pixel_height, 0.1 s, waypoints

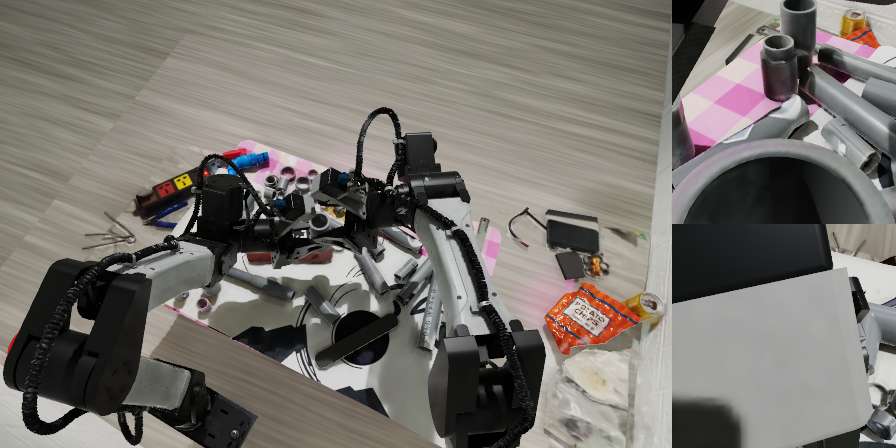R -22 637 338, -87 49 10, 10 -2 99, 65. L -25 684 335, 94 30 17, 18 1 -98, 37. Camera 813, 0 89 46, 100 0 0

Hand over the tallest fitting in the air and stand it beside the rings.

R335219185497501500501 L320235128500500500463
